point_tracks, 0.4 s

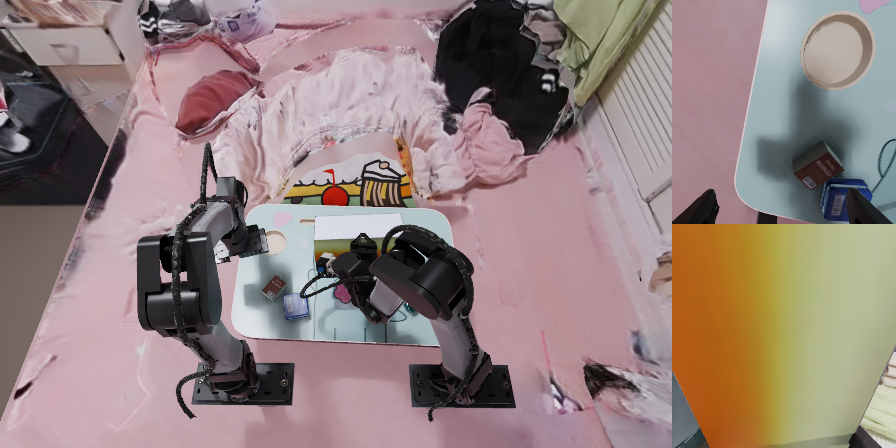R 70 61 1005, 5 -54 84, -4 -84 -54, 68. L -224 74 963, -2 41 91, 97 -22 12, 82. Camera 995, -2 -49 -87
0: (363.6, 278.1, 0.904)
1: (363.0, 261.0, 1.029)
2: (363.0, 233.5, 0.982)
10: (234.6, 235.6, 0.853)
11: (265.6, 249.5, 0.969)
12: (224.6, 258.9, 0.957)

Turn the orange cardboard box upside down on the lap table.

0: (363.6, 292.0, 0.929)
1: (364.3, 265.2, 1.045)
2: (365.3, 243.1, 0.986)
10: (234.6, 235.6, 0.853)
11: (265.7, 249.5, 0.969)
12: (224.6, 259.0, 0.957)
